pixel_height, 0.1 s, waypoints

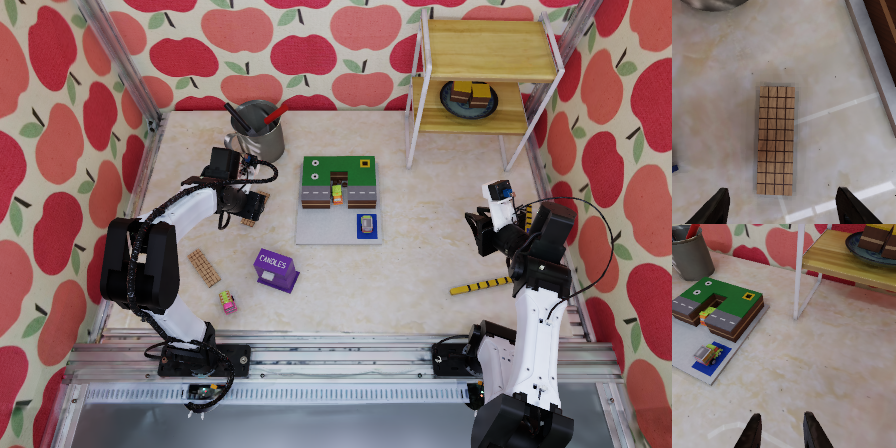R 285 753 437, -37 47 80, 91 0 41, 28. L -237 892 554, 13 89 43, 94 2 -33, 70. Camera 968, -1 87 48, 100 1 0

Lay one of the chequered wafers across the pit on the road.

R476215215499500501501 L246200087505504496499
